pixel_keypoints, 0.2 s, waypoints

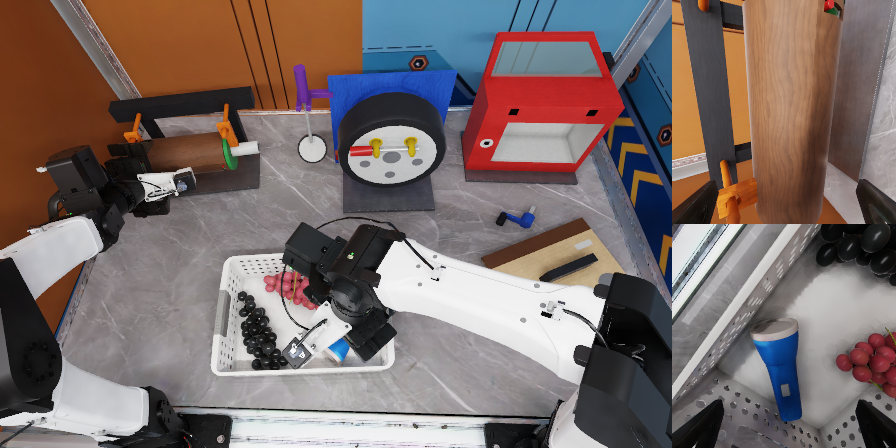R 14 164 630, -9 52 85, -66 -67 34, 97. L -354 -111 758, 12 -51 85, 11 86 50, 98. Camera 720, -6 -50 -86

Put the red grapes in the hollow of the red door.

R511601490514687492489581505 L286457500332458502311371498
